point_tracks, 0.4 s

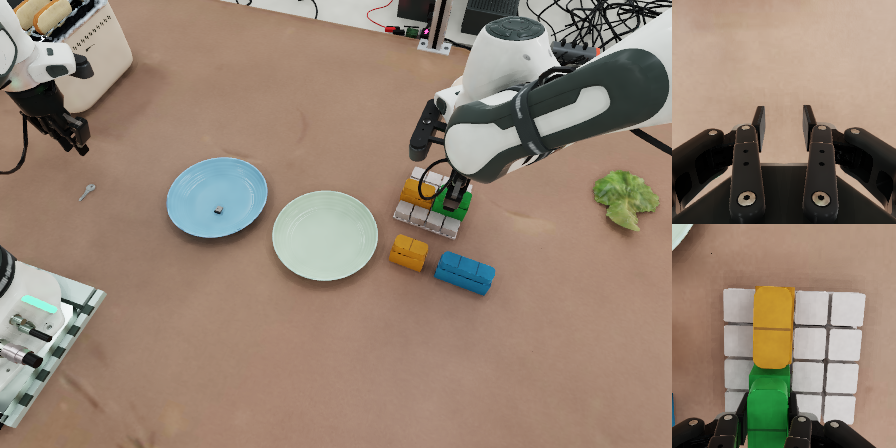R 221 -47 821, 0 55 84, 39 -77 51, 32. L -540 -159 891, 0 55 84, 94 28 -18, 35. Camera 719, 0 -55 -84
0: (468.2, 156.5, 0.721)
1: (448.5, 209.5, 0.808)
2: (455.5, 189.3, 0.834)
10: (42.0, 101.8, 0.790)
11: (86.1, 150.5, 0.886)
12: (64.1, 143.9, 0.896)

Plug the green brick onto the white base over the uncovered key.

0: (462.5, 165.9, 0.745)
1: (446.2, 210.2, 0.840)
2: (448.8, 202.6, 0.850)
10: (42.0, 101.7, 0.790)
11: (86.0, 150.5, 0.886)
12: (64.3, 143.9, 0.896)
